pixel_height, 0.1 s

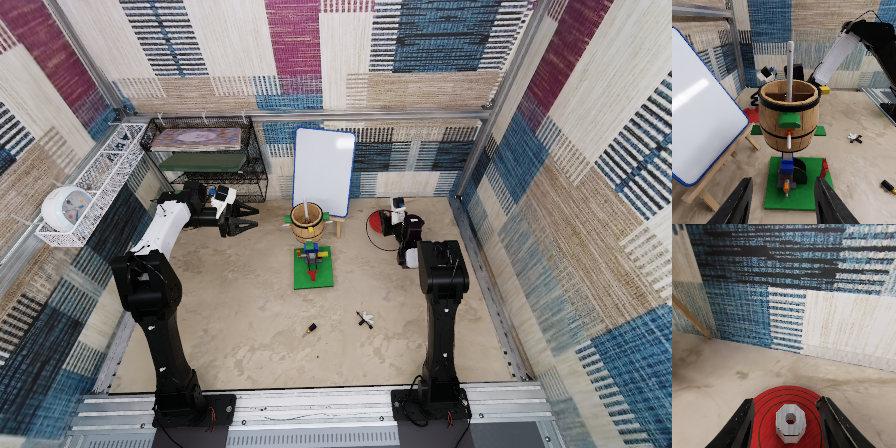R 182 827 716, -29 17 94, 96 0 29, 44. L -244 653 548, 98 15 10, 10 1 -100, 45. Camera 902, -1 78 62, 100 1 0

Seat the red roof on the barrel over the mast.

R388214076500500500499 L254218249500500500501
